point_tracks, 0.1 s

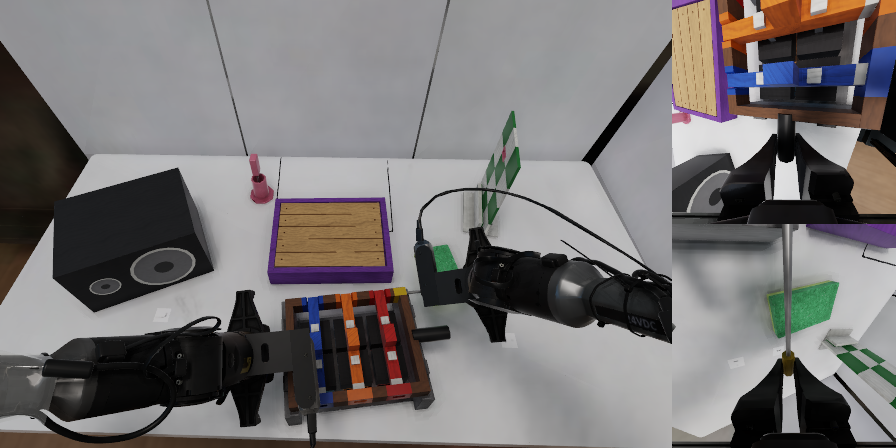R 237 99 623, 27 18 95, -11 -97 21, 14. L -103 188 559, 13 28 95, 10 95 -30, 21. Camera 637, 0 -61 -79
0: (489.0, 282.1, 0.510)
1: (483.0, 294.9, 0.620)
2: (479.0, 274.2, 0.627)
10: (234.0, 356.7, 0.445)
11: (266.5, 367.7, 0.553)
12: (265.1, 338.0, 0.565)

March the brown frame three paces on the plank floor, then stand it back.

0: (483.1, 283.6, 0.509)
1: (475.3, 292.0, 0.621)
2: (473.1, 279.7, 0.625)
10: (234.0, 356.7, 0.445)
11: (266.1, 359.9, 0.556)
12: (265.4, 345.6, 0.562)
